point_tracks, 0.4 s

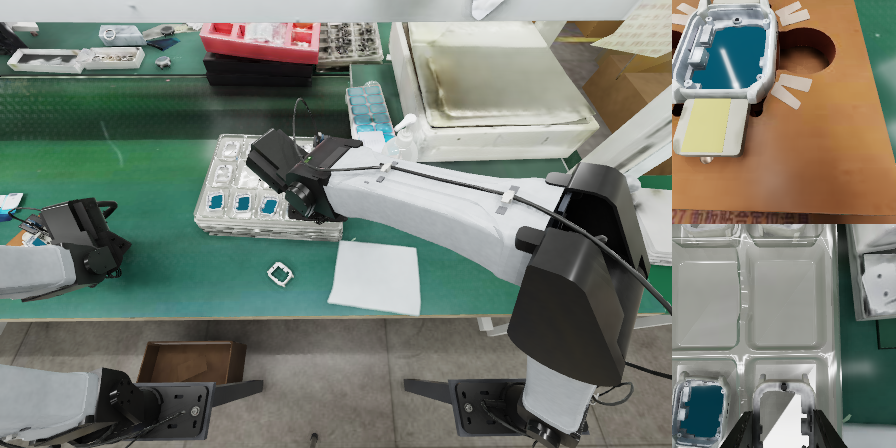R -27 -40 554, 3 -2 100, 100 4 -3, 36. L -515 67 585, -69 5 72, 40 -80 45, 8. Camera 565, 0 -47 -88
0: (316.5, 200.3, 0.434)
1: (308.5, 203.5, 0.555)
2: (336.3, 204.7, 0.553)
10: (97.8, 257.3, 0.499)
11: (99.0, 249.8, 0.591)
12: (88.5, 261.0, 0.579)

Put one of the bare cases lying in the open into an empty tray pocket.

0: (318.0, 202.6, 0.438)
1: (311.0, 205.4, 0.558)
2: (336.4, 206.5, 0.557)
10: (97.8, 257.3, 0.499)
11: (97.5, 251.4, 0.590)
12: (90.0, 259.4, 0.581)
